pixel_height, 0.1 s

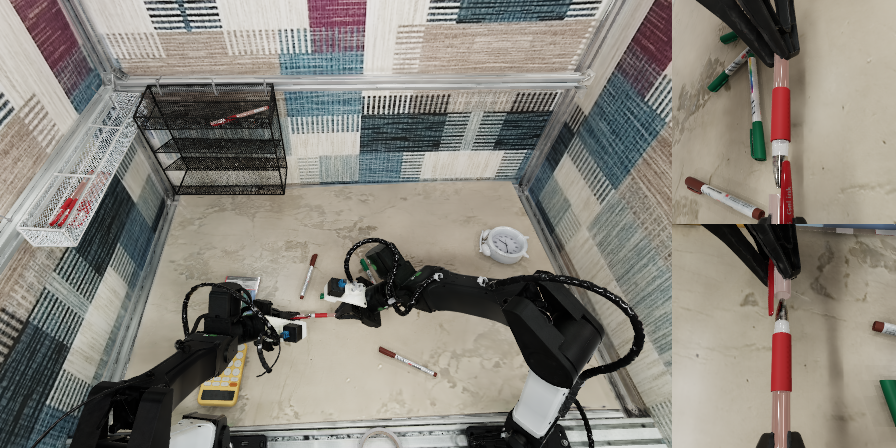R 1 798 379, -75 66 -2, -3 0 100, 8. L -110 799 370, 73 52 44, 1 64 -77, 10. Camera 880, -1 78 63, 100 1 0

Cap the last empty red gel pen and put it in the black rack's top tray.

R338313080499498503492 L293317081500500500490
